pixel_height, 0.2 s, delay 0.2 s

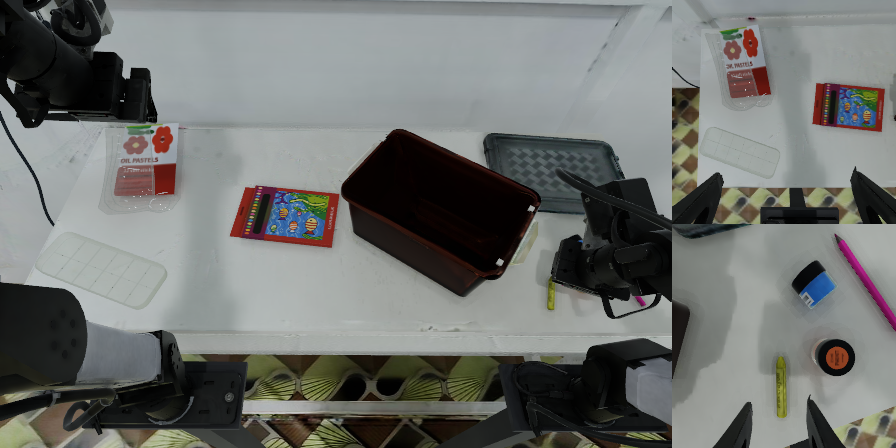R 392 582 313, 16 90 40, 94 -1 -35, 36. L -273 333 399, 1 88 48, 100 1 -2, 92. Camera 654, 1 82 58, 100 -2 0

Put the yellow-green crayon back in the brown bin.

R557291026498498500500 L112114321500500500500
